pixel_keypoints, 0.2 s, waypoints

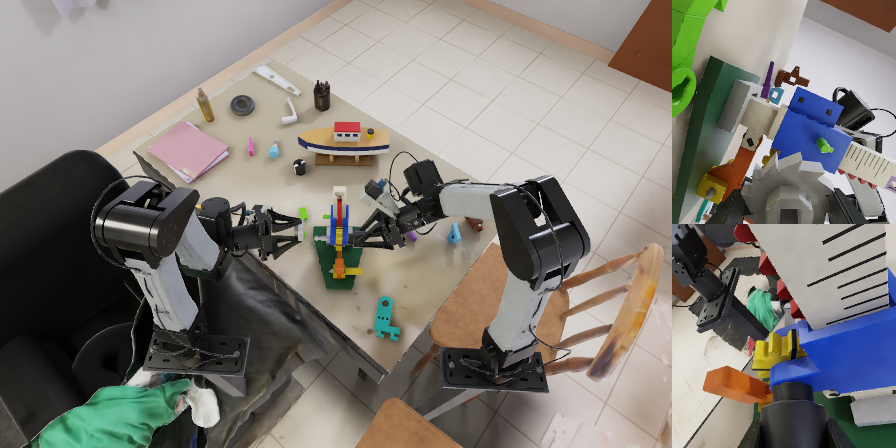R 58 31 882, -89 38 25, 2 -51 86, 36. L -91 15 902, 95 -14 27, 4 -83 -55, 49. Camera 857, -1 -53 -85

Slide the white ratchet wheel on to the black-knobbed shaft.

R575491499526525518525518483 L410529489464512498463527472
